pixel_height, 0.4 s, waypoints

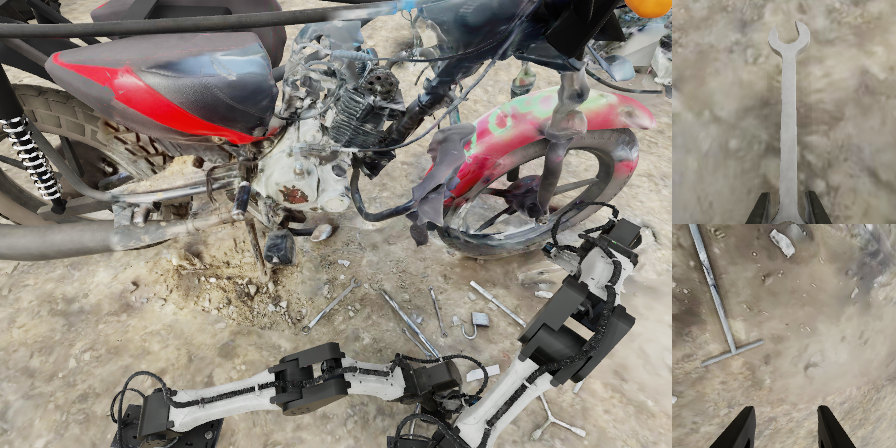R 637 738 441, 48 85 20, 69 -51 52, 35. L 321 989 215, 63 76 -15, -24 2 -97, 20. Camera 1040, 2 76 65, 100 -3 0

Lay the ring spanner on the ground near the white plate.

R587286302500500500501 L446421020498506503480
